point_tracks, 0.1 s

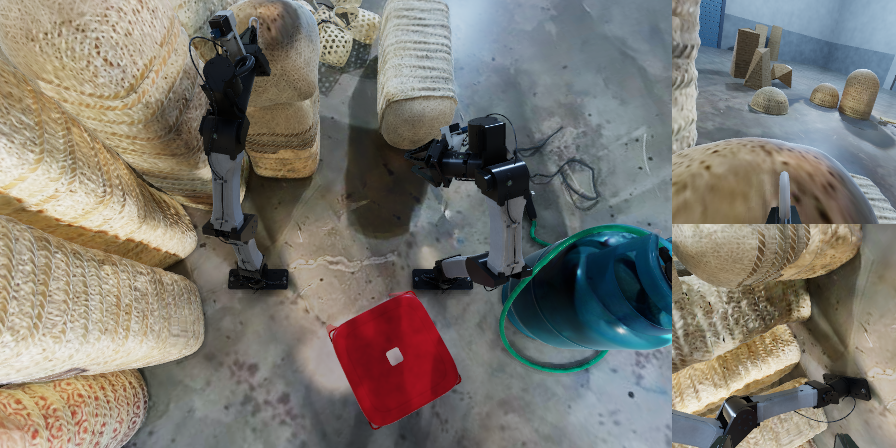R 186 -149 884, -76 -16 63, 48 51 71, 50. L -182 -416 792, 17 -96 23, 96 10 -28, 3. Camera 1237, 0 -32 -95
0: (461.3, 165.2, 0.808)
1: (407.9, 152.9, 0.859)
2: (417.6, 171.2, 0.909)
10: (239.5, 80.2, 0.764)
11: (256.9, 31.9, 0.789)
12: (247.2, 32.3, 0.795)

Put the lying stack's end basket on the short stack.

0: (461.3, 165.1, 0.808)
1: (407.8, 152.8, 0.859)
2: (417.6, 171.3, 0.909)
10: (241.6, 78.5, 0.798)
11: (259.2, 36.5, 0.835)
12: (251.4, 37.1, 0.841)
